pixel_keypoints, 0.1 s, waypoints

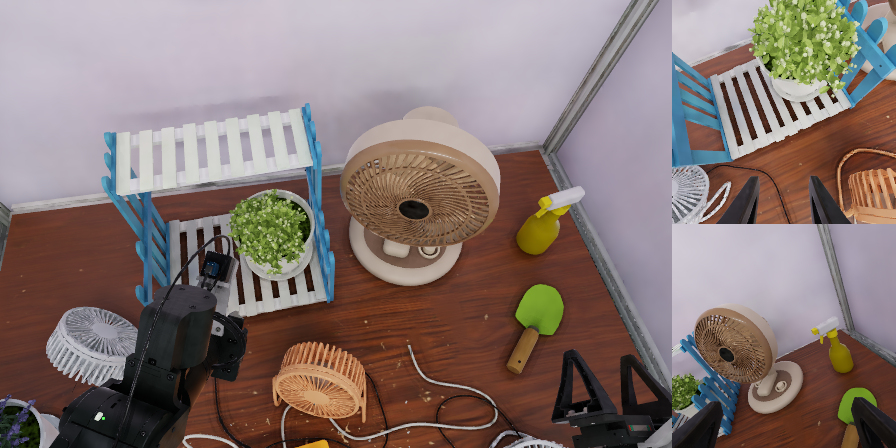R 310 162 547, -6 -86 50, 90 17 40, 93. L -155 122 625, 5 -23 97, 97 25 1, 36. Camera 807, 1 -50 -86

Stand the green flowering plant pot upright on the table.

R804871499 L386666535443620520404590529
